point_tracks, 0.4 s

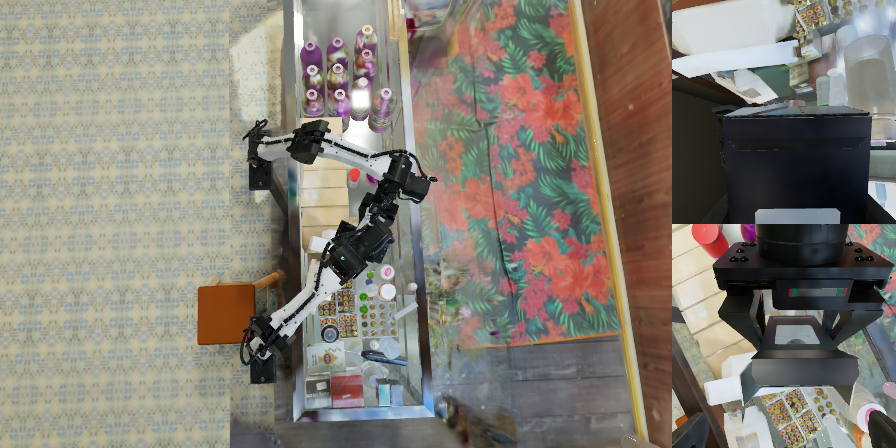R 77 32 1218, 18 -25 95, 92 40 -7, 93. L 102 10 1309, -31 79 53, 92 40 -5, 59. Camera 1454, 0 -16 -99
0: (358.3, 248.8, 1.104)
1: (345.1, 227.3, 1.222)
2: (383.0, 243.7, 1.214)
10: (385.6, 193.8, 1.246)
11: (382.8, 232.7, 1.307)
12: (358.1, 222.0, 1.311)

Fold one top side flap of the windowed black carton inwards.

0: (361.8, 245.3, 1.121)
1: (348.2, 225.0, 1.240)
2: (385.7, 241.5, 1.232)
10: (385.6, 193.7, 1.246)
11: (382.5, 232.5, 1.307)
12: (358.5, 222.1, 1.311)
